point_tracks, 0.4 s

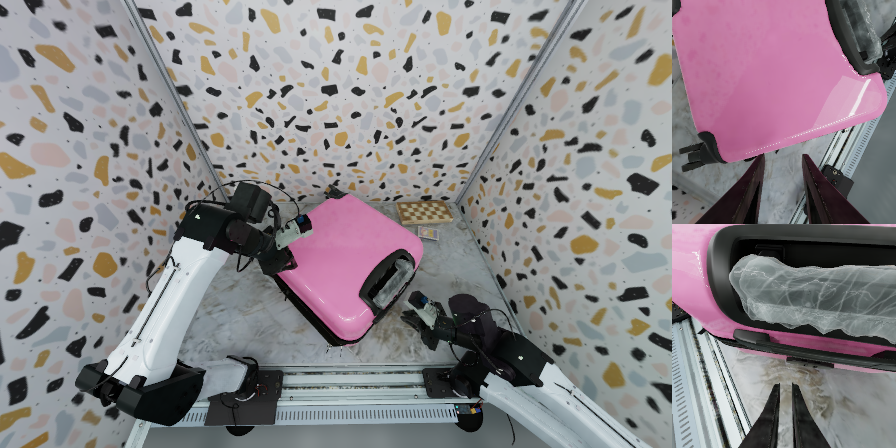R 199 263 628, -64 6 76, 58 -61 54, 13. L -118 89 572, 41 38 83, 50 66 -55, 39. Camera 802, 1 -64 -77
0: (450.8, 330.1, 0.536)
1: (404.2, 322.0, 0.619)
2: (409.0, 312.3, 0.636)
10: (257.1, 244.2, 0.473)
11: (294.5, 267.4, 0.556)
12: (285.7, 250.3, 0.588)

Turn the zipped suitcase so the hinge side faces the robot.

0: (459.5, 314.5, 0.547)
1: (414.5, 308.4, 0.636)
2: (417.5, 302.9, 0.647)
10: (245.6, 243.8, 0.466)
11: (288.1, 262.0, 0.556)
12: (272.2, 243.0, 0.590)
